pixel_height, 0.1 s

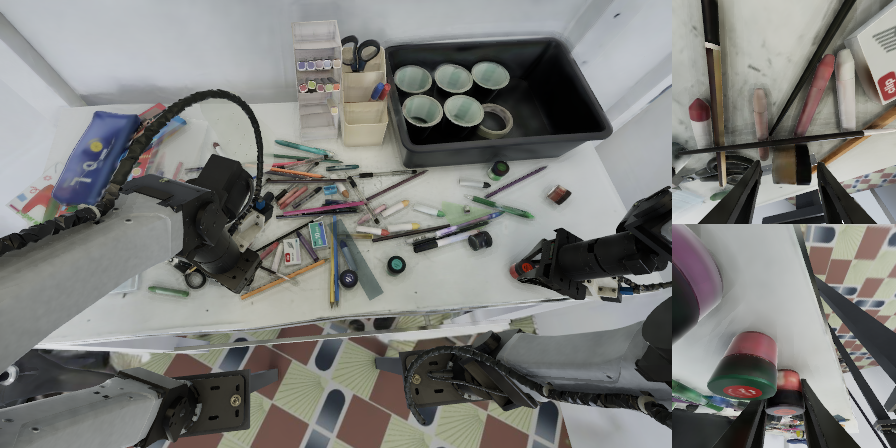R 367 546 147, -24 97 11, -40 0 -92, 33. L -162 538 138, -1 100 -3, 86 -1 -51, 55. Camera 564, 3 92 40, 100 -3 0

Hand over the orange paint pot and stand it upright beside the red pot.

R526271018500500500493 L238270025501499499501
